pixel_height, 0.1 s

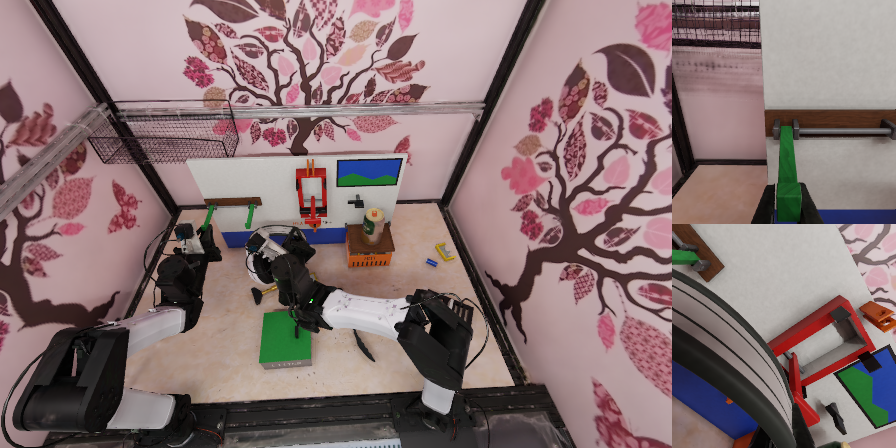R -105 544 446, -9 2 100, 60 -80 7, 10. L -363 584 489, -6 -9 99, 100 0 6, 12. Camera 817, 1 75 66, 100 -1 0

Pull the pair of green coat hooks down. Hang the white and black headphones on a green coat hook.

R281230282501503500490 L207230230498500500499
